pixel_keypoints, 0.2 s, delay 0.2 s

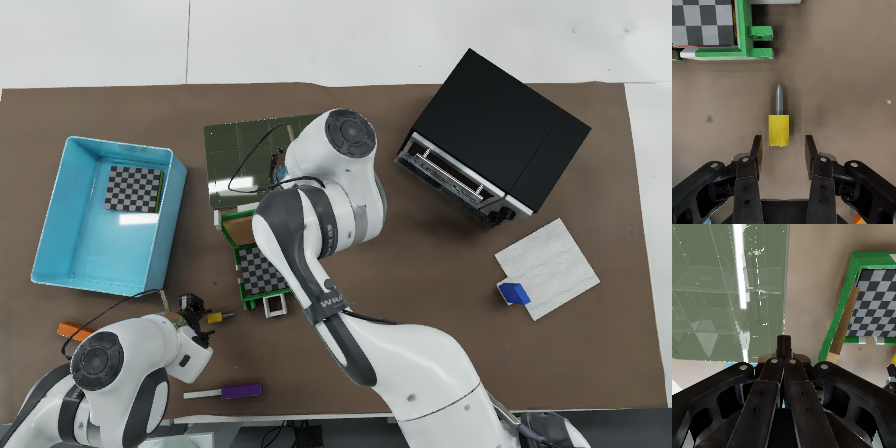R -130 -60 754, -44 14 89, 16 98 -8, 0. L -285 218 812, 6 12 99, 18 97 -13, 41. Camera 877, 1 -14 -99

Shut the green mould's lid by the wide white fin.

R457466476435473479438493479 L353653529380659525377623524
